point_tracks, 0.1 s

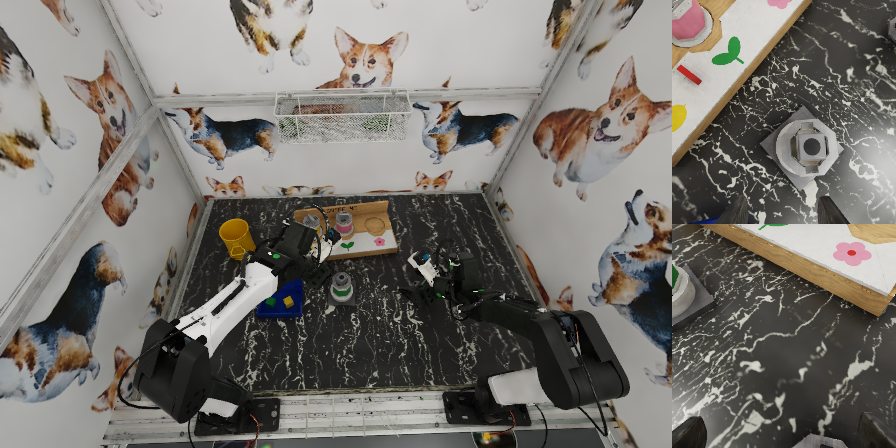R 224 171 907, -61 -2 79, 67 -55 50, 84. L -29 126 832, 45 19 88, 70 54 -47, 42. Camera 878, -1 -64 -77
0: (446.8, 288.7, 0.812)
1: (401.0, 292.6, 0.881)
2: (420.0, 270.3, 0.934)
10: (301.4, 267.1, 0.727)
11: (333.1, 276.7, 0.817)
12: (317.8, 263.0, 0.846)

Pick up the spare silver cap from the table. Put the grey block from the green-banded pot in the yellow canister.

0: (452.3, 292.7, 0.813)
1: (409.2, 291.5, 0.902)
2: (433.6, 273.3, 0.939)
10: (322.5, 270.5, 0.741)
11: (351.0, 276.7, 0.835)
12: (334.0, 264.1, 0.862)
